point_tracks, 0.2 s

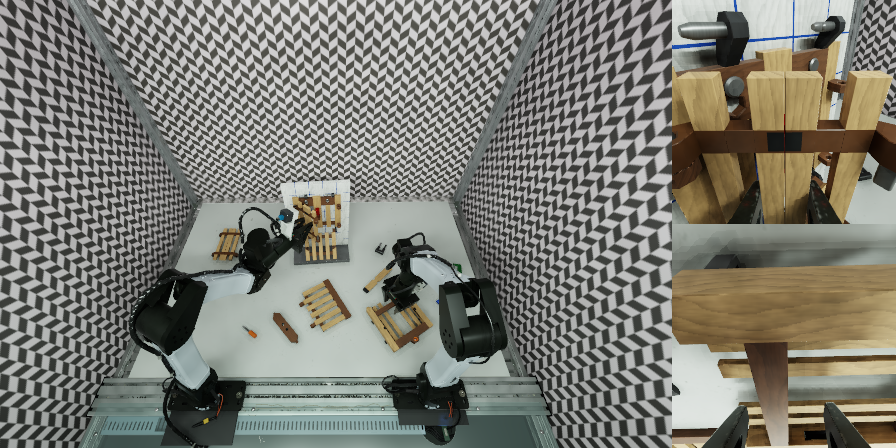R 179 261 875, -20 73 66, 51 65 -57, 45. L -92 -5 867, 64 -58 49, 77 50 -41, 25. Camera 887, -1 -63 -77
0: (405.4, 283.5, 0.797)
1: (385.6, 297.3, 0.894)
2: (398.2, 313.8, 0.857)
10: (278.9, 246.2, 0.808)
11: (312.3, 226.1, 0.858)
12: (302.1, 219.1, 0.877)

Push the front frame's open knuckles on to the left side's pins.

0: (404.4, 283.8, 0.802)
1: (384.6, 296.7, 0.900)
2: (396.7, 313.0, 0.866)
10: (278.8, 245.9, 0.807)
11: (309.6, 224.0, 0.861)
12: (305.1, 220.8, 0.869)
